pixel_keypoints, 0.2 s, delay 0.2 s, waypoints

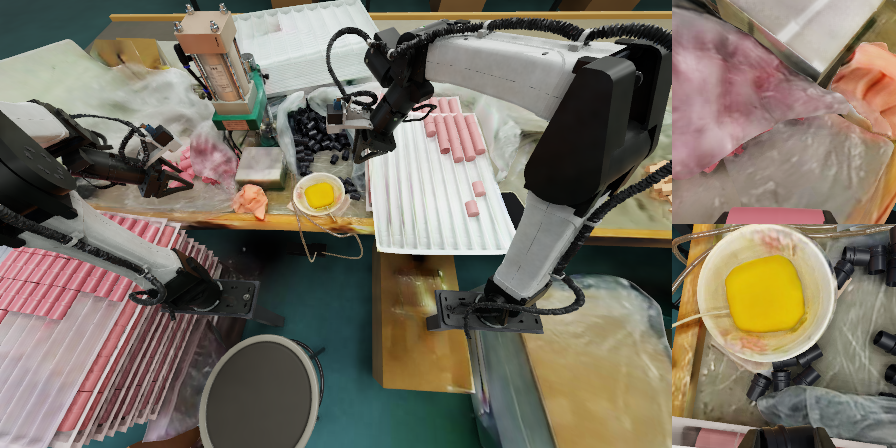R 50 -161 551, -45 45 77, -8 -88 47, 26. L -376 -109 588, 56 4 83, 61 66 -44, 41. Camera 555, -3 -46 -89

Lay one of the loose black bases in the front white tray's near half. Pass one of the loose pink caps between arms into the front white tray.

R587346420547417441544398432 L304414445372438446366419441
